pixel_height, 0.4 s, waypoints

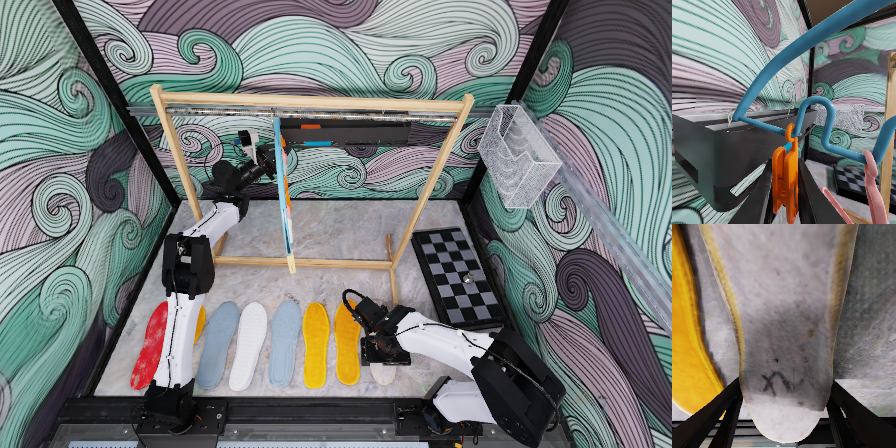R 125 863 266, 1 100 5, 100 -1 1, 74. L -146 532 748, 81 -36 46, 48 -4 -87, 21. Camera 880, 0 76 65, 100 0 0

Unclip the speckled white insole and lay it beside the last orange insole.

R383358021500500500517 L284147349500500500521
